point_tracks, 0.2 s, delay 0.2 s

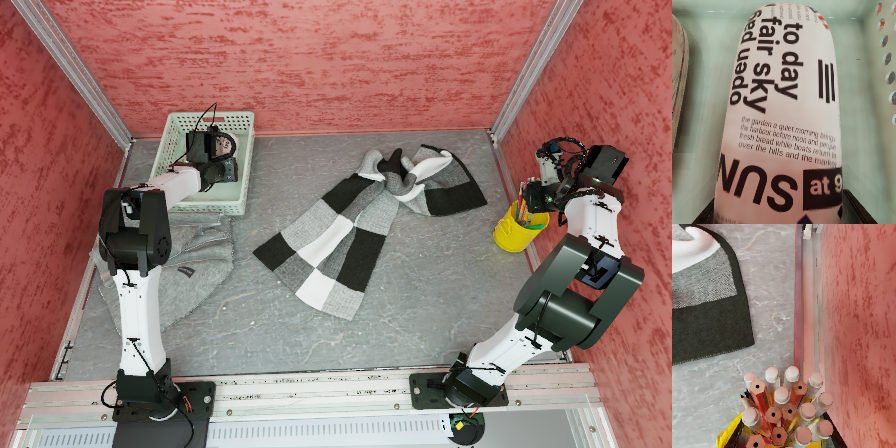R 463 -72 865, 4 -15 99, 99 -11 -6, 40. L -324 -161 1071, -1 -21 98, 100 -2 1, 63. Camera 868, 0 -51 -86
0: (563.3, 197.4, 0.746)
1: (521.1, 194.8, 0.866)
2: (547.2, 192.0, 0.863)
10: (210.8, 171.2, 0.954)
11: (238.5, 168.1, 1.071)
12: (209.7, 168.6, 1.071)

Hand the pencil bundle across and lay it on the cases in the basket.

0: (561.3, 198.1, 0.754)
1: (520.4, 195.9, 0.874)
2: (543.4, 193.5, 0.872)
10: (210.8, 171.1, 0.954)
11: (237.5, 168.1, 1.071)
12: (210.7, 168.6, 1.071)
